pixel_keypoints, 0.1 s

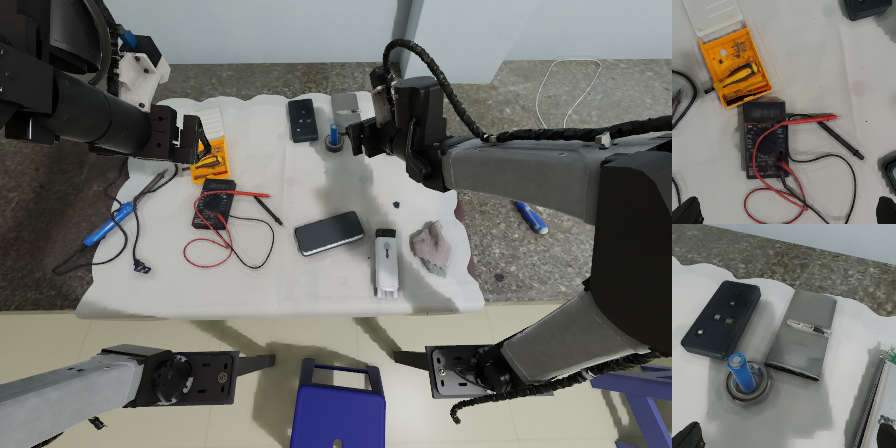R 71 -214 571, -35 -51 78, 92 -37 17, 93. L -246 -120 409, 4 -7 100, 99 10 -3, 93. Camera 552, 0 -42 -91

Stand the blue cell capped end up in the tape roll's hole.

R602363364538365413594344410 L270346500377388500304379500
